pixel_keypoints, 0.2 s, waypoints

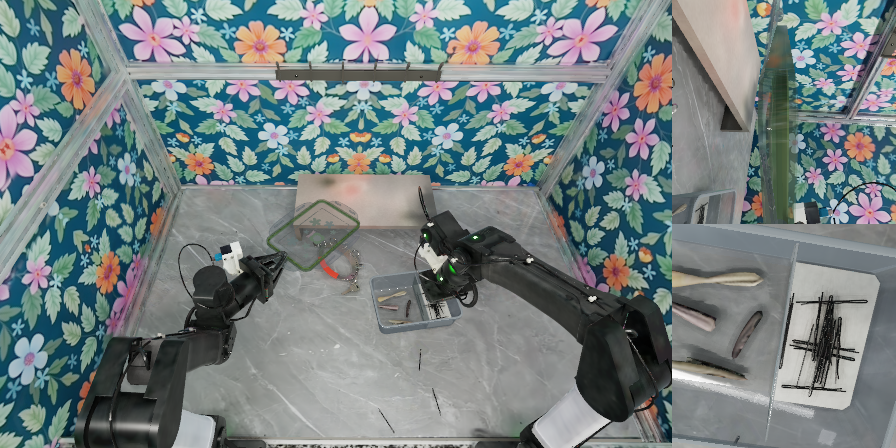R 219 155 860, -6 47 88, 96 -22 19, 32. L -117 74 845, 64 -53 56, 6 -69 -72, 11. Camera 886, 0 -63 -78

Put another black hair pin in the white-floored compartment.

R611633431583650451611650439 L404602500446546505447555495
